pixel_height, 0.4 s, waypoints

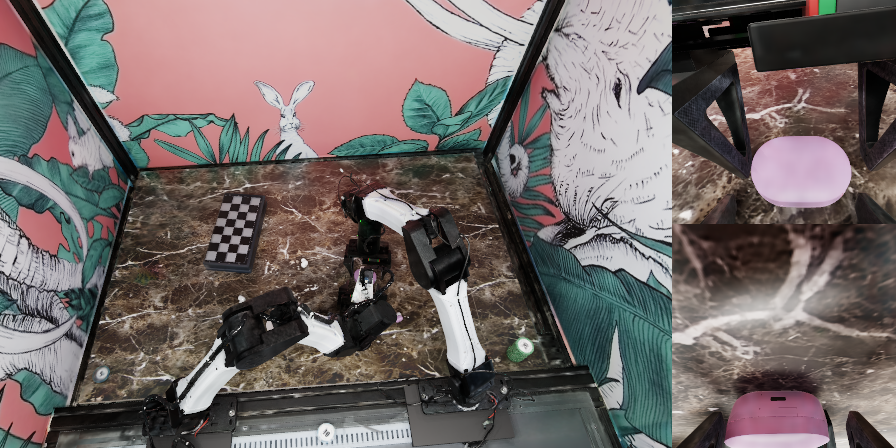R 75 960 488, -1 94 -33, 99 -3 -12, 74. L 64 972 454, 11 42 90, 99 5 -14, 74. Camera 986, -1 83 56, 100 1 0

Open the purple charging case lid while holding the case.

R365273031502501502499 L365285012499502496499
